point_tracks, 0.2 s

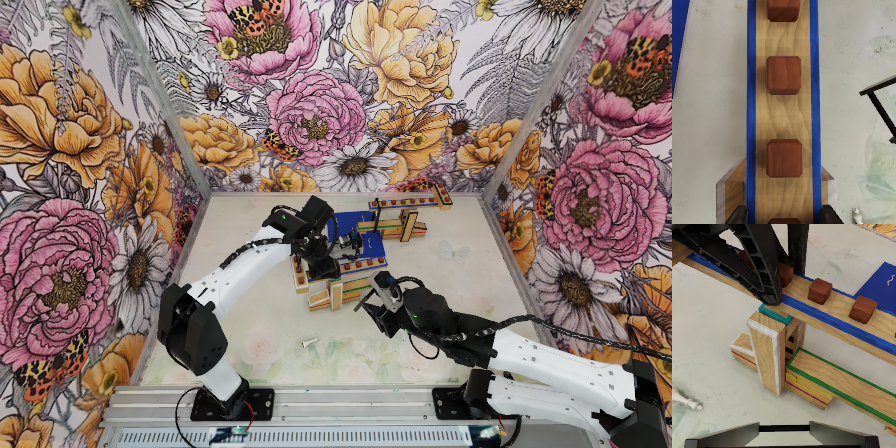R 89 187 719, -63 -15 77, 70 -55 46, 47. L -2 122 776, 46 50 74, 25 73 -64, 31. Camera 866, 1 -64 -77
0: (412.7, 319.5, 0.627)
1: (363.5, 309.3, 0.704)
2: (380.8, 291.0, 0.734)
10: (311.6, 250.5, 0.688)
11: (337.5, 278.1, 0.760)
12: (332.8, 262.2, 0.793)

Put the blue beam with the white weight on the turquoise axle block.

0: (411.7, 318.6, 0.624)
1: (368.1, 301.2, 0.710)
2: (373.7, 295.3, 0.720)
10: (310.5, 248.9, 0.680)
11: (335.7, 270.7, 0.764)
12: (333.8, 264.4, 0.777)
